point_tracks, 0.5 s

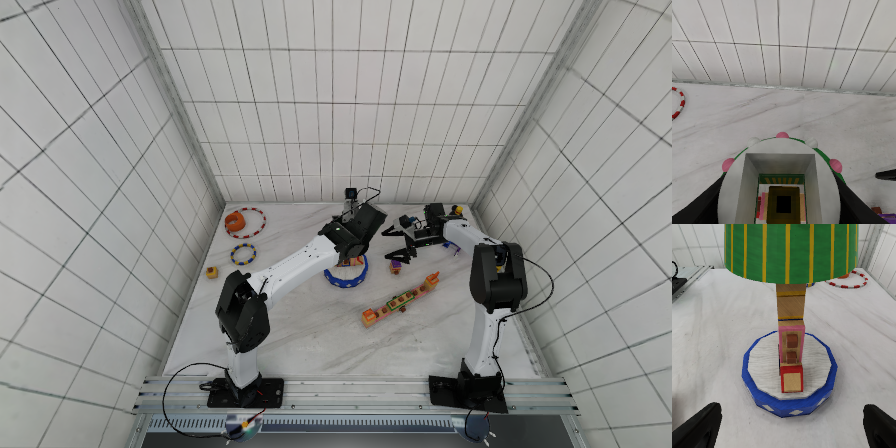R 171 69 912, -95 20 24, 1 -76 66, 91. L 35 -12 820, -8 -33 94, 100 -5 7, 52. Camera 893, 0 -65 -76
0: (423.5, 237.9, 0.883)
1: (388.8, 258.4, 0.875)
2: (385.0, 231.7, 0.949)
10: (353.0, 234.6, 0.708)
11: (359.3, 219.4, 0.823)
12: (335.8, 220.5, 0.818)

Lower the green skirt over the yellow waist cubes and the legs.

0: (423.5, 237.8, 0.883)
1: (388.8, 258.5, 0.875)
2: (385.0, 231.6, 0.949)
10: (352.5, 236.2, 0.716)
11: (351.9, 221.6, 0.830)
12: (342.0, 222.0, 0.828)
